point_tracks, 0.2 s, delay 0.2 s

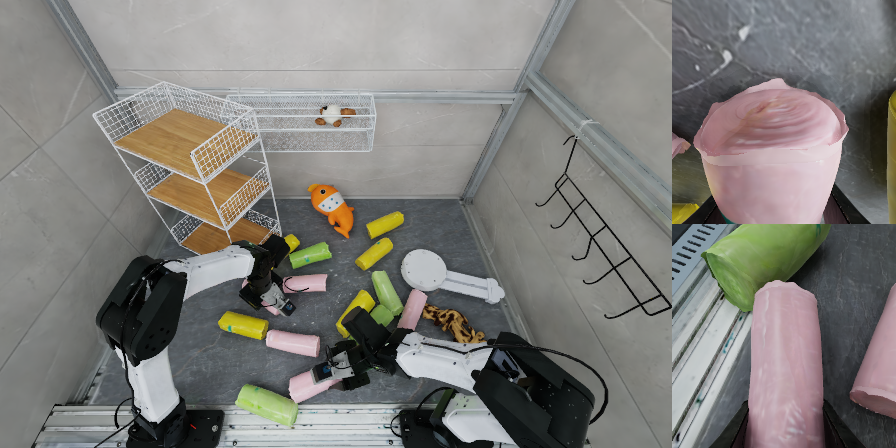R -16 375 685, -67 59 44, -34 -78 53, 42. L -217 217 830, -14 56 81, -58 62 -53, 57. Camera 801, 0 -64 -77
0: (364.3, 357.1, 0.632)
1: (333.7, 389.5, 0.669)
2: (325.5, 362.5, 0.702)
10: (260.3, 280.5, 0.733)
11: (254.0, 306.5, 0.810)
12: (272.4, 287.1, 0.851)

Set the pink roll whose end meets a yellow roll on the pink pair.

0: (354.6, 372.6, 0.611)
1: (318.8, 388.6, 0.670)
2: (320.0, 362.4, 0.701)
10: (260.3, 280.5, 0.733)
11: (256.0, 304.4, 0.814)
12: (270.6, 289.0, 0.846)
